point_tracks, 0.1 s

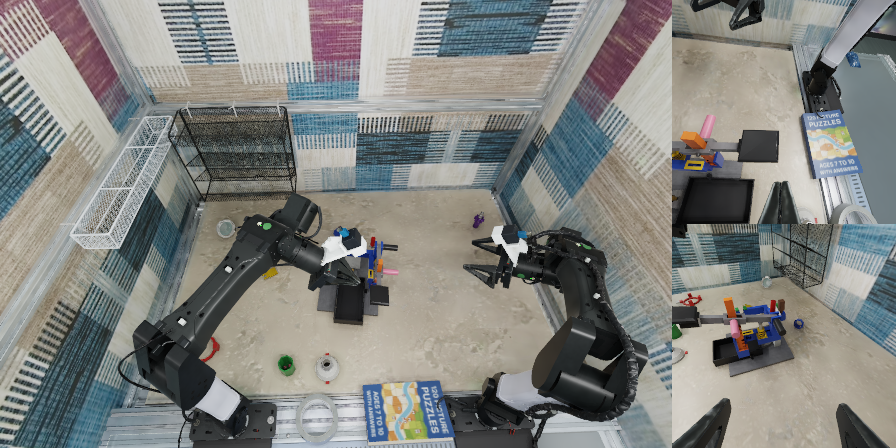R 331 75 777, -83 -18 52, 48 -69 53, 73. L 39 121 687, 83 47 30, -10 65 -75, 0. Camera 915, -2 -62 -79
0: (530.2, 267.7, 0.715)
1: (468.0, 270.1, 0.752)
2: (477.8, 241.3, 0.802)
10: (305.8, 255.8, 0.652)
11: (353.9, 284.4, 0.680)
12: (354.4, 277.0, 0.695)

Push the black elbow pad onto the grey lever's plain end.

0: (530.2, 267.7, 0.715)
1: (468.0, 270.2, 0.752)
2: (477.9, 241.3, 0.802)
10: (306.8, 274.4, 0.606)
11: (355.7, 300.5, 0.650)
12: (355.3, 292.1, 0.664)
